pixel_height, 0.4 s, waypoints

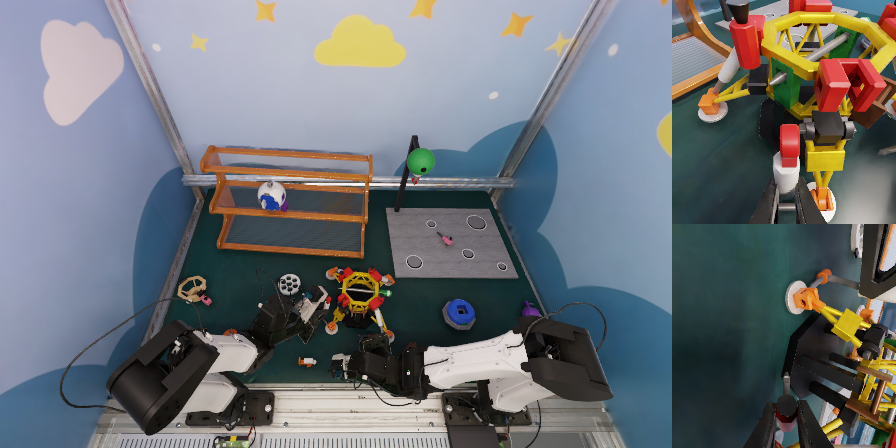R 93 822 283, -26 69 67, -17 -72 67, 14. L -18 812 364, 71 45 55, 62 -3 -78, 13. Camera 882, 2 77 64, 100 -2 0

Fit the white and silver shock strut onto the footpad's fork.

R365342061500500500486 L324309075502500499487
